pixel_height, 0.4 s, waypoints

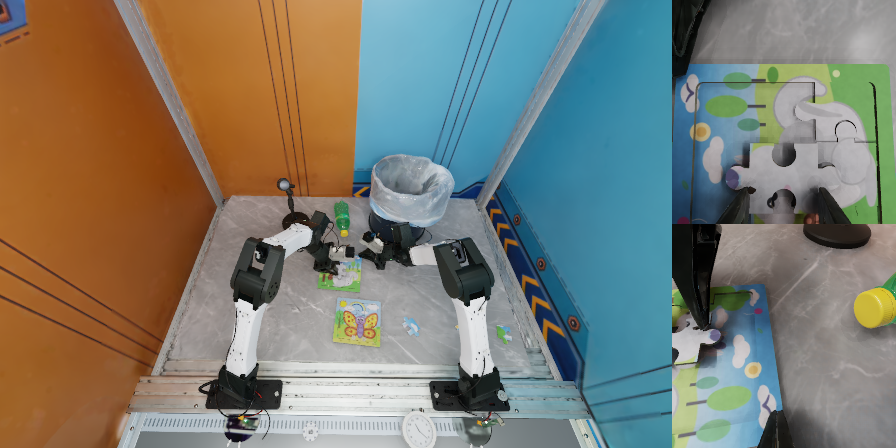R 92 880 573, -83 50 24, 27 -1 96, 0. L -5 872 514, 50 87 -6, -12 0 -99, 40. Camera 897, 0 77 64, 100 1 0

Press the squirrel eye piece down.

R363259002495502496500 L336268022501501500497
